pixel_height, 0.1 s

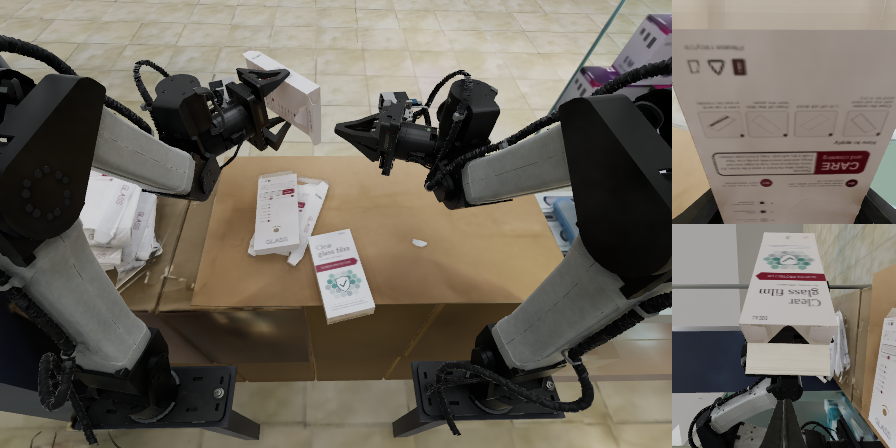R 17 346 429, -96 1 28, 0 100 -2, 0. L -82 352 520, 71 -2 70, -4 -100 1, 81. Camera 555, 1 82 58, 100 -2 0

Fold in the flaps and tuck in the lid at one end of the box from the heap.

R340130209500498500500 L286097204501500500498
